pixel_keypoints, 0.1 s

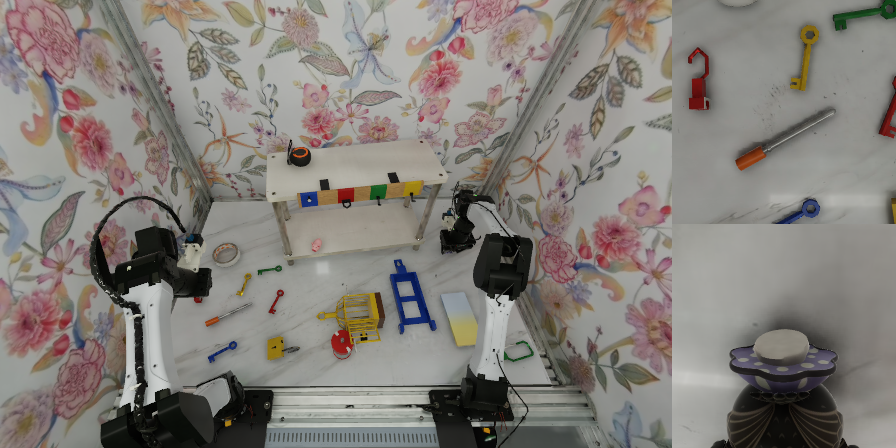R 407 96 1020, 1 63 78, 100 -6 4, 49. L -337 155 728, 2 27 96, 100 -1 -2, 28. Camera 878, -1 -64 -77

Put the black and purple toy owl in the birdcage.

R625509500610540501617539500 L342585500379591500358591500
